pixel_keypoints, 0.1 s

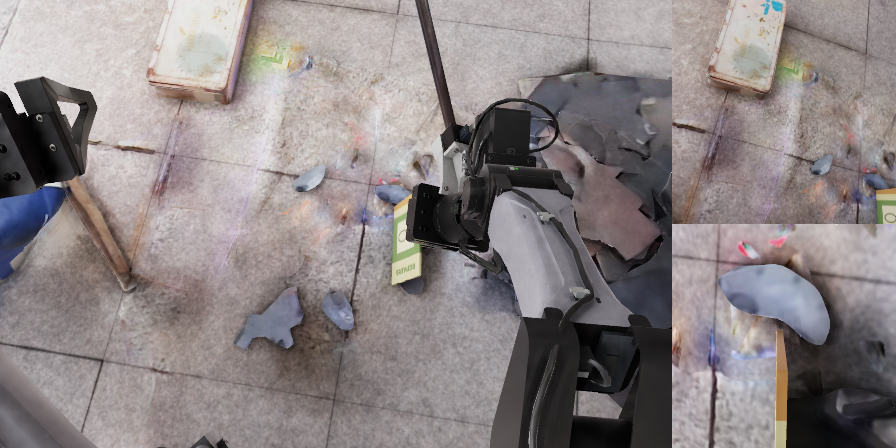R 105 2 803, -36 9 93, 92 18 34, 3. L -230 -83 477, 18 -47 86, 95 -12 -27, 84. Camera 809, 0 -35 -94

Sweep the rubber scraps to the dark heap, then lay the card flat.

R674504506620526511633529506 L110433500261319498147355501
